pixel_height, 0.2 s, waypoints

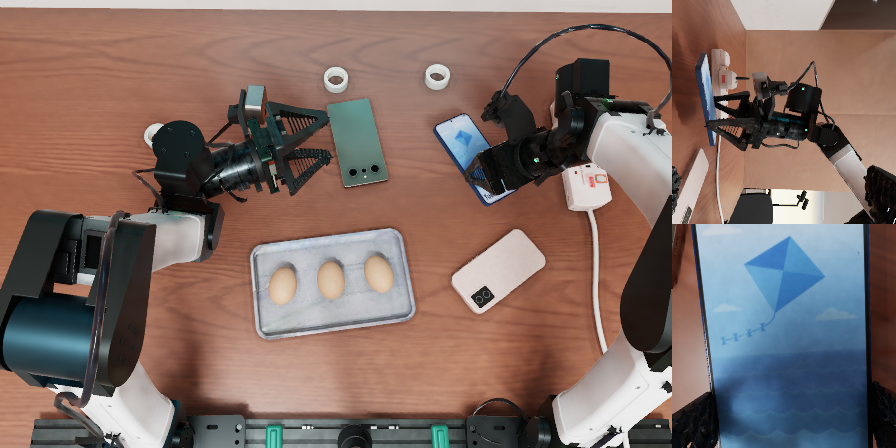R 248 721 340, -40 89 21, 83 26 50, 75. L -14 602 325, 93 1 36, 1 -100 2, 95. Camera 785, 1 95 32, 100 -1 0

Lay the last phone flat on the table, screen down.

R477150116502509528495 L321140184500500500501
